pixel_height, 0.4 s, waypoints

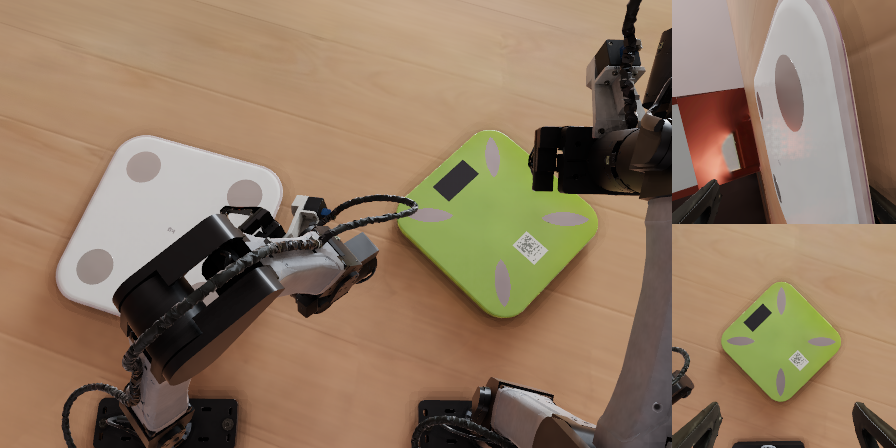R 269 546 283, 1 89 45, 100 0 -2, 93. L -148 796 293, -70 36 62, 25 93 -26, 93. Camera 849, 0 93 36, 100 0 0

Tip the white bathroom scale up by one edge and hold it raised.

L241230054501500498500
